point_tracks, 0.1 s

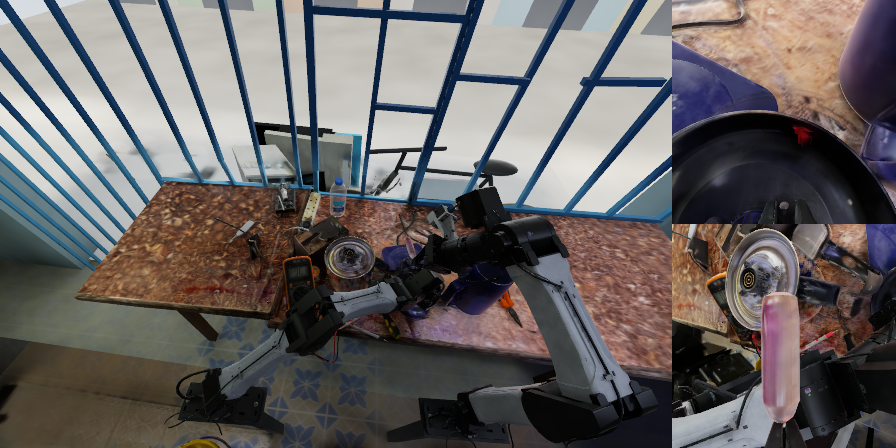R 187 88 621, -52 29 80, 84 33 43, 4. L 292 211 889, 53 8 85, 67 58 -47, 12. Camera 858, 2 -65 -76
0: (464.0, 251.2, 0.524)
1: (413.4, 260.6, 0.616)
2: (420.8, 263.4, 0.626)
10: (414.4, 292.8, 0.787)
11: (428.5, 291.3, 0.881)
12: (420.5, 284.5, 0.896)

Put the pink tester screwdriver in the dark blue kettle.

0: (464.0, 251.2, 0.524)
1: (413.9, 260.8, 0.616)
2: (420.3, 263.2, 0.625)
10: (415.7, 289.8, 0.766)
11: (428.8, 288.2, 0.862)
12: (420.6, 281.3, 0.877)
